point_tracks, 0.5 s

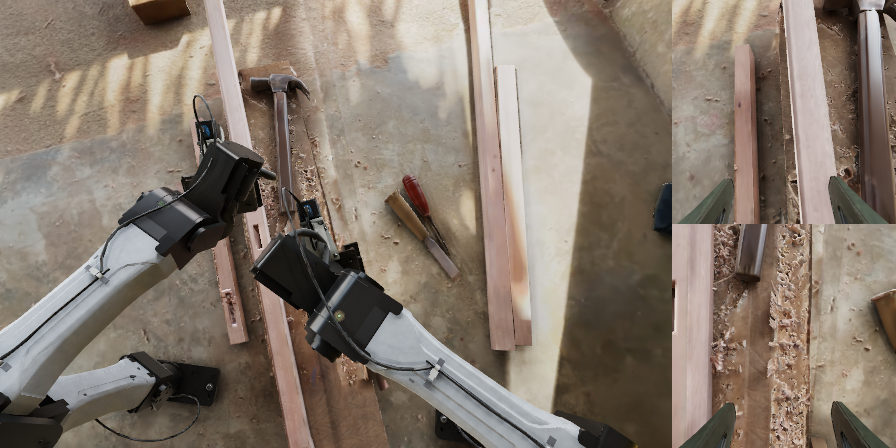R -21 64 599, -9 -17 98, 96 -26 4, 69. L -192 -76 645, -16 -38 91, 98 -16 10, 69. Camera 771, -1 -26 -96
0: (327.7, 287.5, 0.481)
1: (296.9, 269.7, 0.597)
2: (349.1, 255.5, 0.601)
10: (218.6, 203.7, 0.535)
11: (253.0, 177.7, 0.649)
12: (202.1, 185.1, 0.640)

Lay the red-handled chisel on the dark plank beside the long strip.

0: (370.0, 252.7, 0.509)
1: (332.2, 248.2, 0.626)
2: (381.3, 231.1, 0.631)
10: (177.1, 204.4, 0.490)
11: (230.4, 183.1, 0.605)
12: (175.2, 185.8, 0.602)
